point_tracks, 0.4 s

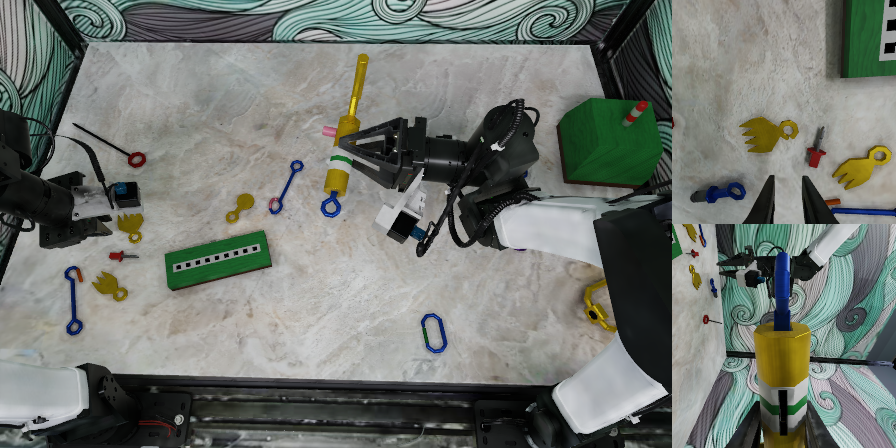R 18 -96 560, -99 -11 -1, 4 -27 -96, 28. L -371 1 691, 19 26 95, 20 93 -30, 19. Camera 698, -2 -42 -91
0: (442.1, 160.6, 0.560)
1: (348.9, 157.8, 0.583)
2: (351.4, 141.4, 0.537)
10: (40.6, 200.8, 0.578)
11: (104.1, 235.9, 0.685)
12: (103.2, 213.0, 0.697)

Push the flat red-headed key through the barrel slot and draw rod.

0: (442.1, 160.6, 0.560)
1: (349.6, 153.3, 0.569)
2: (350.7, 146.5, 0.550)
10: (36.6, 205.3, 0.585)
11: (94.6, 249.0, 0.686)
12: (97.8, 225.8, 0.702)
